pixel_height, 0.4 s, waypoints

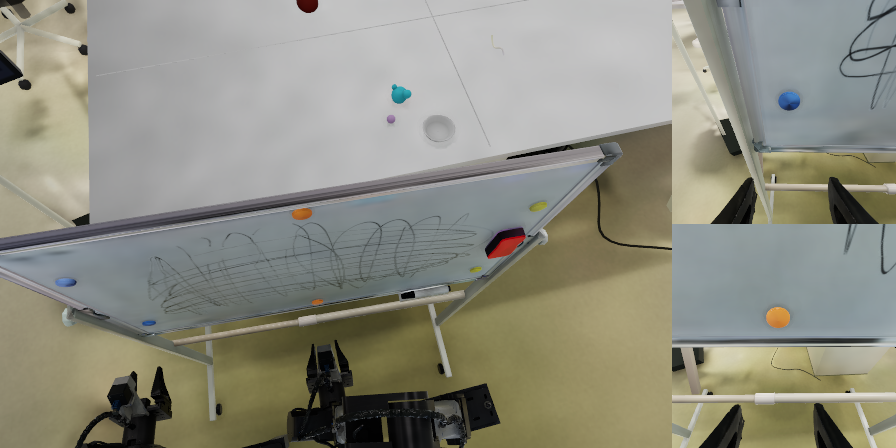R -23 1036 127, -15 31 94, 99 -2 17, 51. L -397 960 61, -16 30 94, 98 -3 18, 51. Camera 1142, 0 92 39, 100 0 0

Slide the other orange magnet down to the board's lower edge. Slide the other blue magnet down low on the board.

R325347117504500500501 L147375188502502501501
